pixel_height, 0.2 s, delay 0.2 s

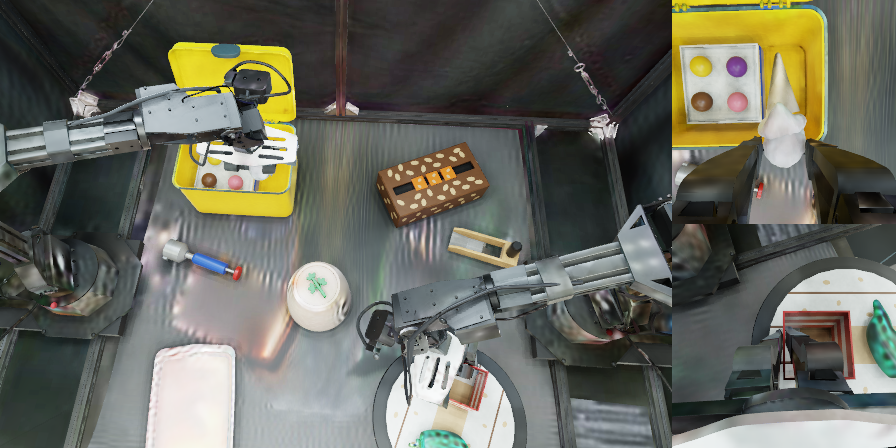R 202 714 55, 52 83 -21, -38 0 -92, 1. L -135 681 379, 1 97 26, 100 1 -9, 33. Camera 871, 0 93 37, 100 0 0

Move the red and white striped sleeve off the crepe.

R469366157500500500499 L259154171499498499490
